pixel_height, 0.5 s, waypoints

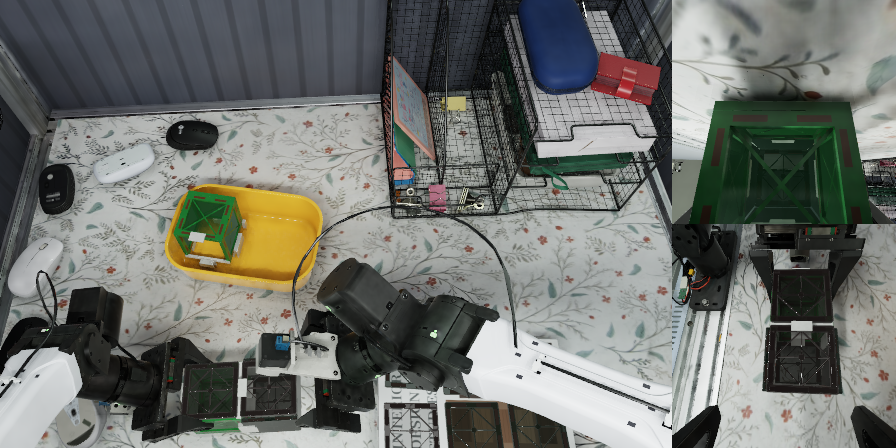R -50 709 171, -66 75 -10, -8 6 100, 88. L -193 802 176, 68 74 1, -4 3 100, 77. Camera 864, -1 87 49, 100 1 0

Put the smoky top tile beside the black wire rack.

R270373147506504507501 L207395052503500500458
